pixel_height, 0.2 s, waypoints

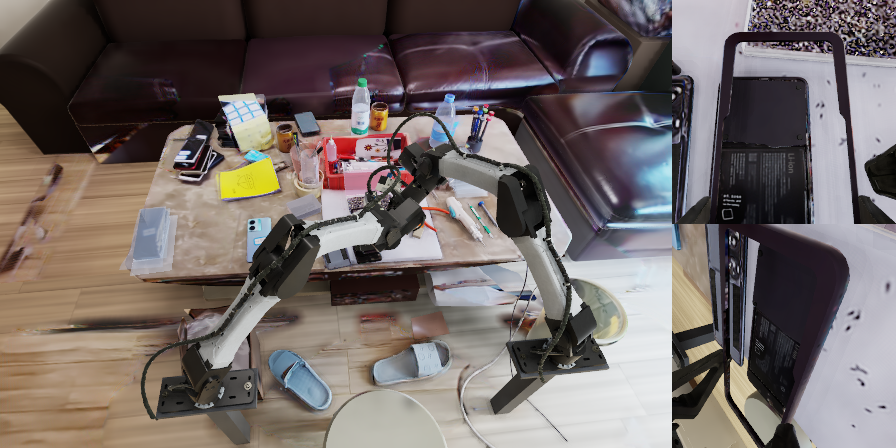R 141 824 702, -64 70 -32, 62 71 33, 0. L 98 835 669, -12 75 65, 98 -1 20, 74. Camera 901, 0 76 65, 100 0 0

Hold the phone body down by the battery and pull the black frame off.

R392220095501507508541 L366235070496501498459
